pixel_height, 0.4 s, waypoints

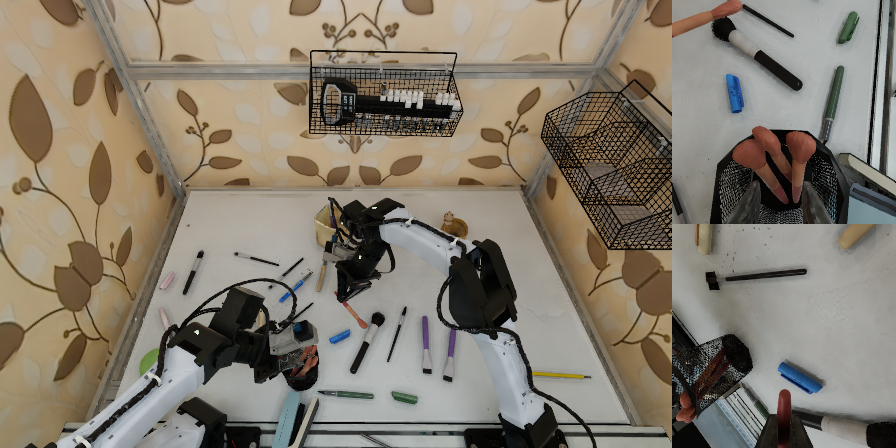R 9 762 434, -44 82 -36, 67 57 48, 8. L -89 751 287, 65 74 14, 20 0 -98, 28. Camera 857, -1 75 66, 100 1 0

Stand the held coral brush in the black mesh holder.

R340294149426561502492 L315311196573545504524
